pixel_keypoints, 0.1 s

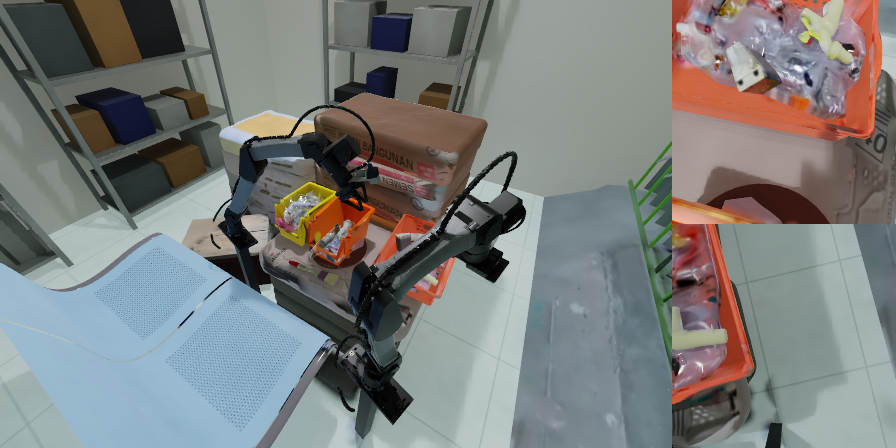R 340 101 716, 34 45 83, 69 49 -54, 92. L 88 -68 952, 61 75 27, -35 56 -75, 52. Camera 841, 0 -75 -66

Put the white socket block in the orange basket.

R638533500614541503659581497 L493415486509469493516450500
